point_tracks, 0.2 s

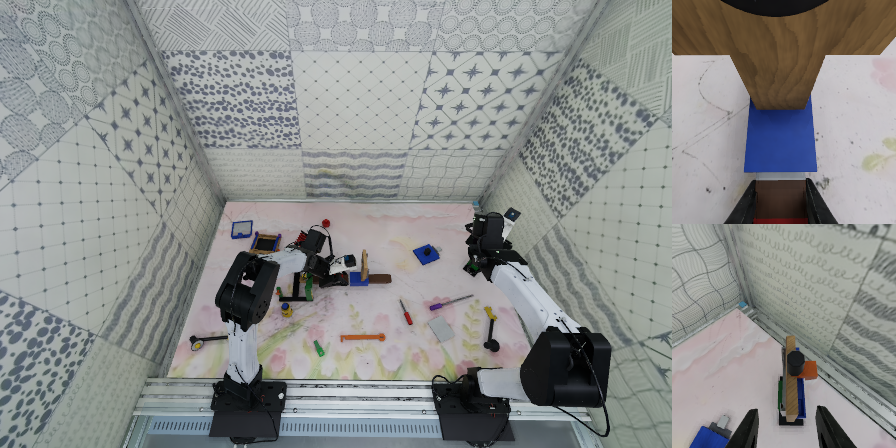R 480 44 833, 61 -16 78, 70 57 -43, 39. L 29 193 953, 72 43 54, 1 77 -63, 30. Camera 906, 0 -62 -78
0: (485.7, 247.4, 0.739)
1: (483.8, 232.8, 0.845)
2: (502.0, 244.3, 0.820)
10: (318.5, 267.1, 0.888)
11: (344.5, 285.6, 0.937)
12: (344.0, 272.8, 0.969)

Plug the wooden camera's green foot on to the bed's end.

0: (486.7, 247.9, 0.737)
1: (486.0, 233.4, 0.842)
2: (504.3, 245.1, 0.815)
10: (318.6, 267.1, 0.888)
11: (344.4, 281.7, 0.947)
12: (344.2, 276.5, 0.960)
